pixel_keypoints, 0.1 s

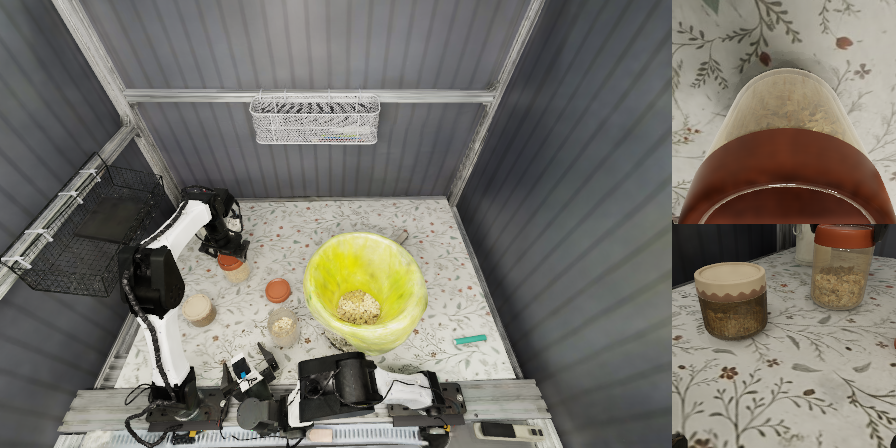R -251 361 774, -54 -56 62, 84 -43 34, 93. L -344 106 921, -1 66 75, 98 14 -11, 94. Camera 883, 0 -65 -76

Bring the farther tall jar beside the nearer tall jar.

R425760500386718498429679502 L383514501413553501377544502
